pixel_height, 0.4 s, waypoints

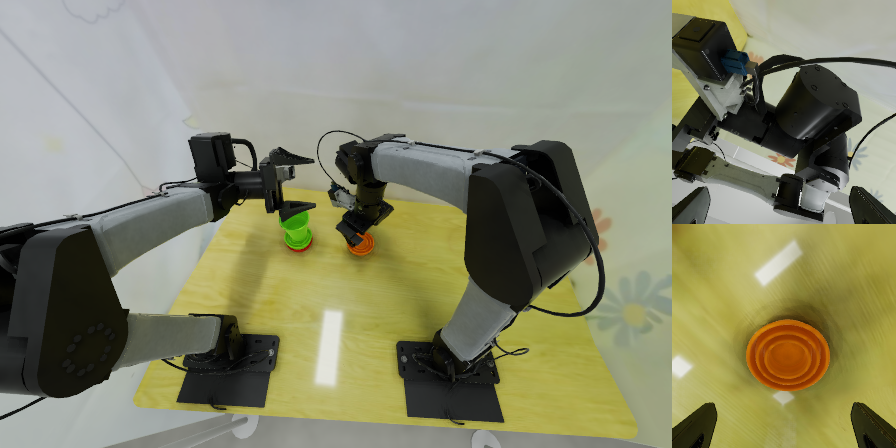R 58 500 319, -2 100 0, 68 2 73, 91. L -63 338 335, 100 6 7, 2 -89 46, 92. Camera 575, -2 82 57, 100 3 0

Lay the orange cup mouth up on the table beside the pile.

R362226095504499504501 L310184237500500501501
